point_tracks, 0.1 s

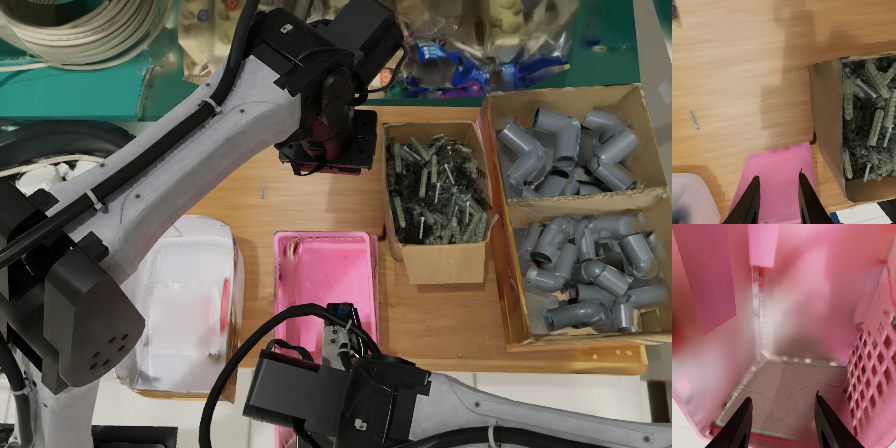R -3 221 618, -15 36 92, 99 0 16, 42. L 2 -75 664, 14 22 97, 98 9 -16, 25. Camera 729, 0 -35 -94
0: (351.8, 414.9, 0.507)
1: (306.1, 419.8, 0.613)
2: (359.9, 416.8, 0.623)
10: (321.4, 124.5, 0.548)
11: (356.1, 164.2, 0.660)
12: (319.6, 161.7, 0.668)

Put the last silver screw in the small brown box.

0: (351.6, 414.9, 0.507)
1: (305.9, 419.9, 0.613)
2: (359.7, 416.8, 0.623)
10: (287.2, 118.0, 0.545)
11: (326.5, 162.3, 0.657)
12: (289.5, 160.1, 0.663)
